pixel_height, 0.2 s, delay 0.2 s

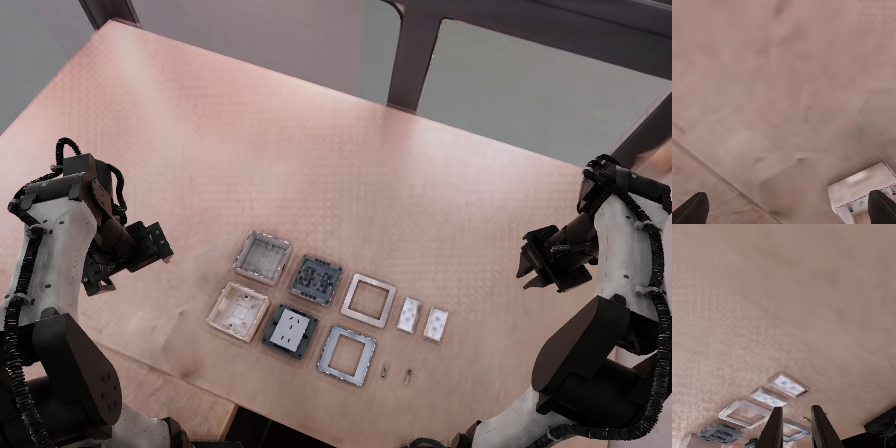R 344 713 266, -19 98 -8, 37 0 -93, 18. L -326 729 281, 0 100 0, 85 0 53, 93. Camera 839, 2 89 46, 100 -2 0

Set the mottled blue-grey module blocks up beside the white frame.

R527279127500500500501 L134270125499503499501
